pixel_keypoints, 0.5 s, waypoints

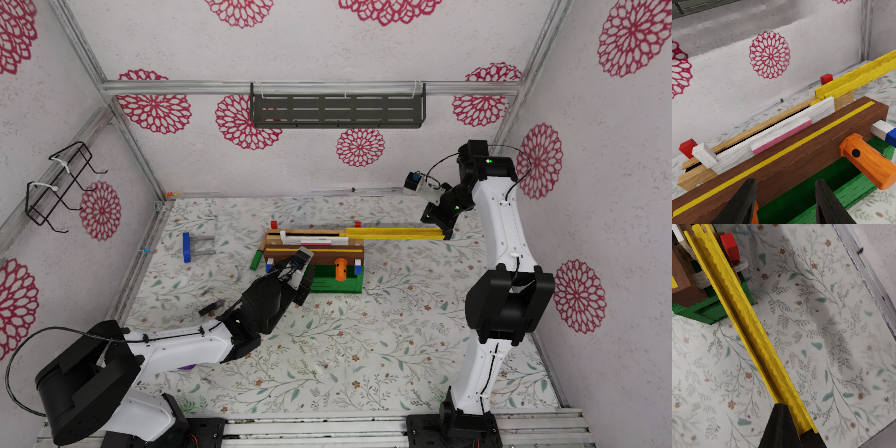R 223 -14 839, -38 33 87, 47 -74 48, 0. L -79 95 817, 39 -57 72, 86 51 -7, 45. Camera 881, -1 -64 -77

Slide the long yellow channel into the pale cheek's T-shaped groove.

R643467517607499516612494516 L443611500480569500456547500
